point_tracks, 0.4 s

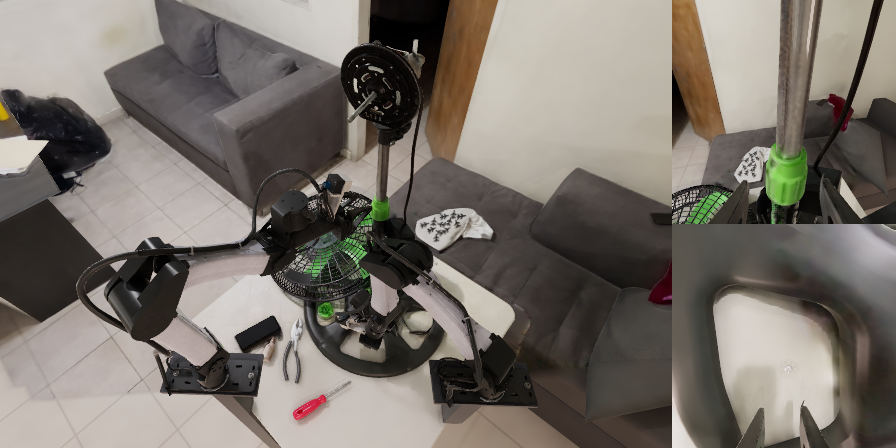R 104 379 1179, -14 59 79, 38 -71 60, 21. L 56 -47 835, 83 -40 39, 55 62 -56, 45. Camera 1200, -3 -63 -78
0: (376.6, 327.0, 1.084)
1: (365.9, 346.4, 1.166)
2: (370.0, 334.9, 1.191)
10: (315.9, 224.3, 0.789)
11: (369.1, 212.2, 0.817)
12: (352.3, 195.5, 0.853)

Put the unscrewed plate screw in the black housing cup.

0: (374.4, 326.1, 1.085)
1: (363.7, 344.8, 1.169)
2: (368.1, 333.0, 1.194)
10: (314.6, 221.5, 0.777)
11: (369.0, 208.2, 0.800)
12: (352.1, 190.7, 0.836)
